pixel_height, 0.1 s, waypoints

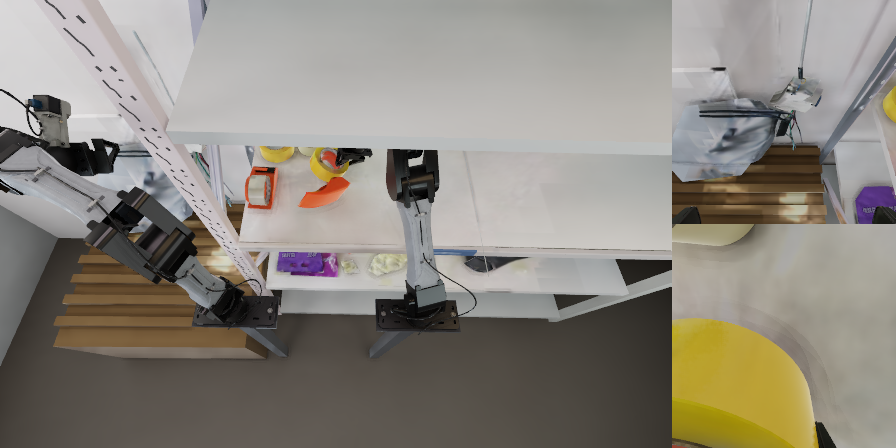R 30 799 624, -41 91 -4, 88 41 25, 27. L -510 547 461, 2 57 82, 100 -2 -1, 92. Camera 851, 1 89 46, 100 -1 0

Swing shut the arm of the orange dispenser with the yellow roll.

R334156083509489532473 L093148304
